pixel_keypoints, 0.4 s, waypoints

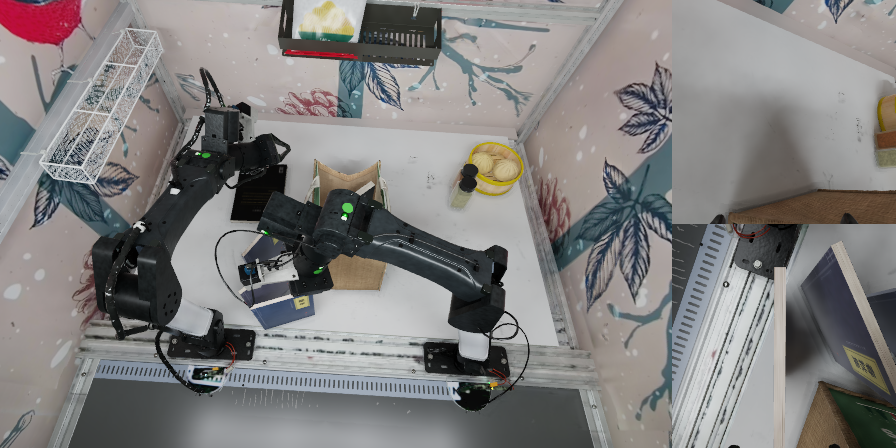R -78 113 665, -35 52 77, -30 -85 44, 37. L -141 -175 846, 52 -25 82, 80 -18 -56, 50. Camera 889, 3 -49 -87

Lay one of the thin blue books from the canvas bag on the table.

R461565575451621571446586566 L406400501451388505432400499
